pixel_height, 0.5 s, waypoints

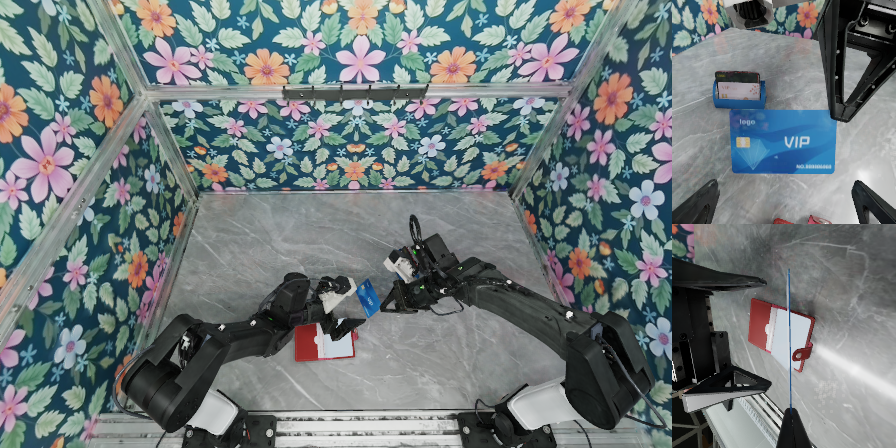R 111 766 352, -68 73 0, 71 66 25, 0. L 34 791 372, 87 38 33, 35 0 -94, 95. Camera 907, -1 78 62, 100 1 0

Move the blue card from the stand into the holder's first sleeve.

R385307141 L355305111499500500501
